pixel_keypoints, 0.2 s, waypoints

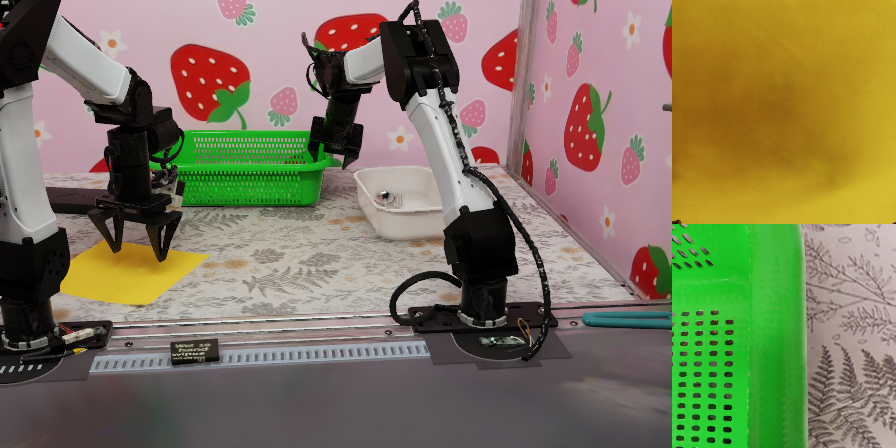R -11 -130 1513, -15 58 80, 98 17 5, 56. L -315 38 1178, 0 93 36, 91 15 -39, 88. Camera 514, 0 -93 -37

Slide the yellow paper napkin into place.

R504341500477396502516406501 L296429500328544500278529498
